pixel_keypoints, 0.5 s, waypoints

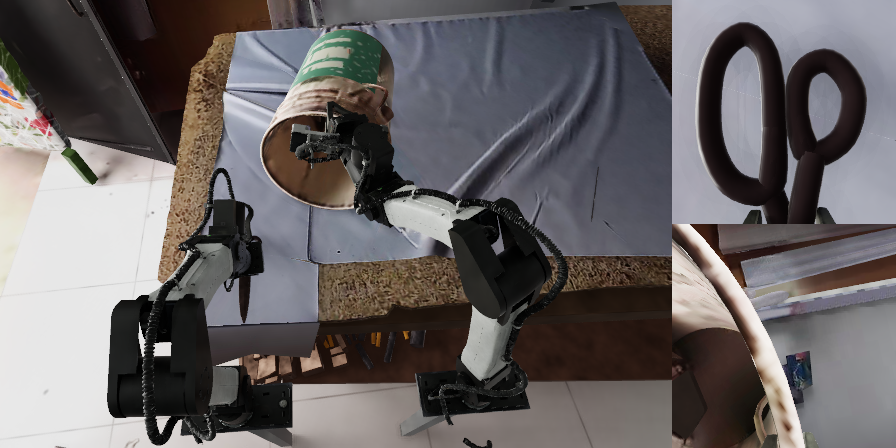R -9 -232 805, -37 -81 45, 17 -53 -83, 12. L -205 89 891, -5 18 98, 99 -12 7, 26. Camera 853, 0 -53 -85

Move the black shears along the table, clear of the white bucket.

R521395505498336501500325513 L387516521402517519394518521
